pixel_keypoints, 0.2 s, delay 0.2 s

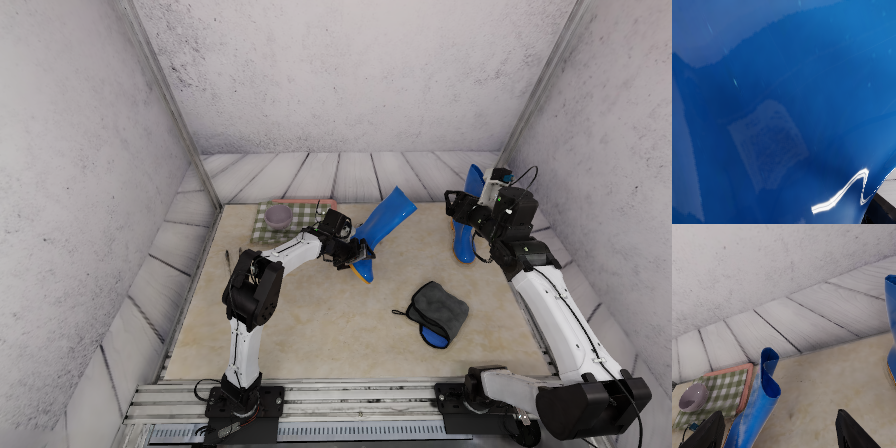R 324 -68 739, -16 -53 83, 91 24 33, 72. L 89 119 932, 71 36 60, 70 -42 -58, 77. Camera 886, 0 -67 -75

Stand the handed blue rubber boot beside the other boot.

R641493485597460500626477501 L505522500542532492527541488
